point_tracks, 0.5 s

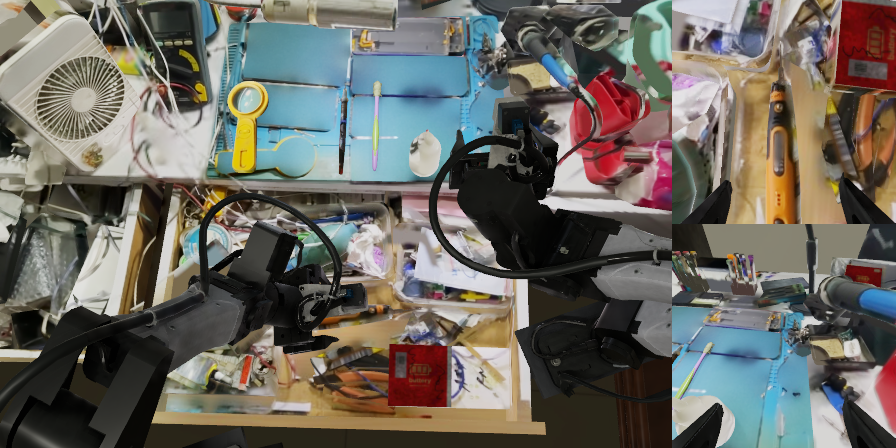R 206 -115 797, 1 -78 62, 99 -7 -10, 83. L -12 133 915, 59 22 78, 7 95 -32, 74. Camera 863, -9 -30 -95
0: (509.9, 206.2, 0.722)
1: (454.2, 139.0, 0.802)
2: (534.7, 132.4, 0.792)
10: (274.4, 303.6, 0.821)
11: (330.0, 344.8, 0.900)
12: (326.0, 282.2, 0.930)

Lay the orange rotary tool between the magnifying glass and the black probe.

0: (510.0, 206.2, 0.722)
1: (454.4, 138.9, 0.802)
2: (534.8, 132.3, 0.792)
10: (272.5, 304.8, 0.826)
11: (327.6, 344.2, 0.906)
12: (322.5, 283.2, 0.935)
